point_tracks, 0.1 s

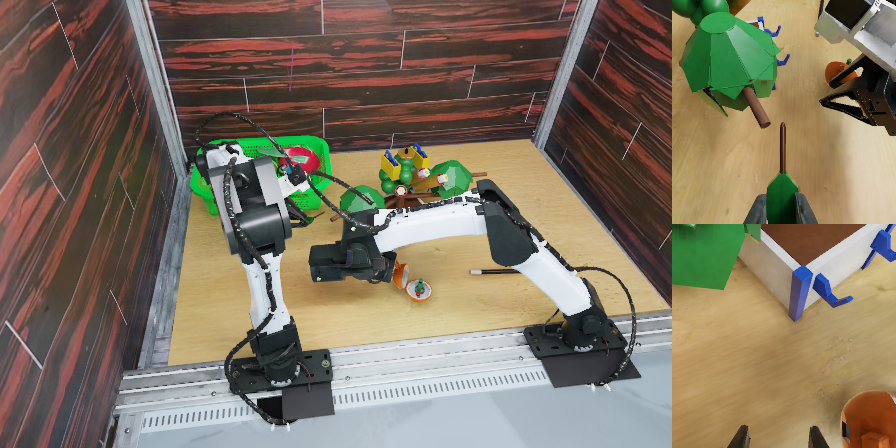R 86 83 1010, 20 4 98, 96 21 -20, 33. L -73 -9 975, 80 30 52, 22 67 -71, 20. Camera 835, 0 -73 -68
0: (367.7, 263.1, 0.892)
1: (363.1, 258.3, 1.015)
2: (386.1, 263.6, 1.004)
10: (252.6, 201.9, 0.912)
11: (303.7, 226.0, 0.961)
12: (300.7, 213.9, 0.989)

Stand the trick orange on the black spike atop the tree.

0: (369.7, 259.4, 0.887)
1: (365.5, 255.9, 1.010)
2: (388.6, 261.4, 0.999)
10: (252.5, 201.8, 0.912)
11: (303.2, 224.1, 0.965)
12: (301.1, 215.4, 0.985)
